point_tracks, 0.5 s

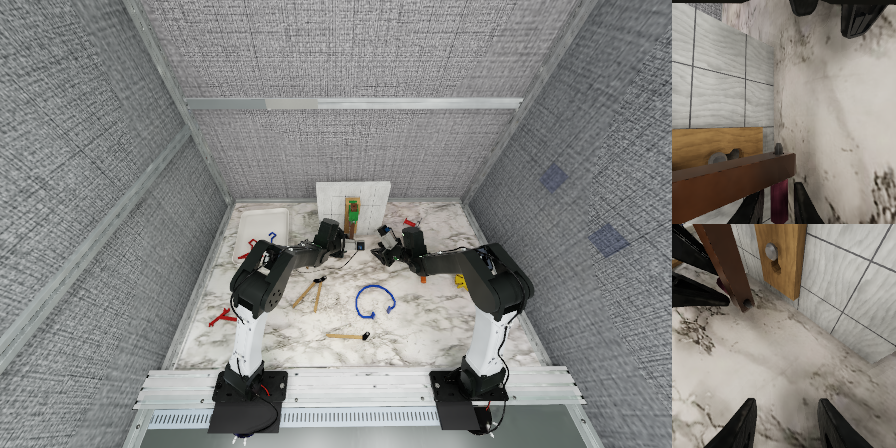R 164 97 906, -60 -8 80, 69 -55 46, 45. L 40 66 918, 49 -9 87, 0 99 11, 23. Camera 796, 0 -64 -77
0: (401.8, 254.0, 0.811)
1: (371.9, 253.2, 0.891)
2: (381.7, 243.5, 0.922)
10: (330.7, 245.4, 0.814)
11: (345.8, 245.4, 0.920)
12: (345.8, 234.9, 0.915)

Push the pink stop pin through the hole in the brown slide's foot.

0: (417.7, 260.0, 0.763)
1: (384.9, 262.5, 0.851)
2: (402.0, 249.4, 0.889)
10: (327.2, 247.0, 0.795)
11: (342.9, 246.9, 0.902)
12: (342.9, 236.0, 0.897)
